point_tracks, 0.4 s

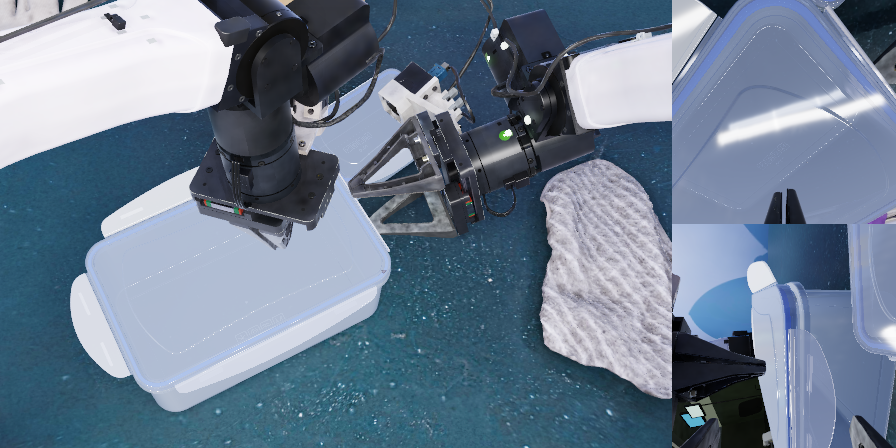R 33 -18 751, -93 36 8, 23 40 89, 74. L -49 9 726, 6 55 84, 94 24 -23, 0. Camera 731, 0 -50 -86
0: (502.2, 153.0, 0.741)
1: (362.0, 180.0, 0.709)
2: (383.1, 225.0, 0.793)
10: (258.4, 147.1, 0.625)
11: (288.7, 237.8, 0.723)
12: (266.8, 232.0, 0.728)

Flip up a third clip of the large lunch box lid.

0: (488.9, 141.1, 0.723)
1: (346.9, 165.9, 0.683)
2: (363.7, 212.8, 0.770)
10: (255.0, 164.5, 0.648)
11: (271.6, 252.9, 0.746)
12: (250.0, 246.7, 0.749)
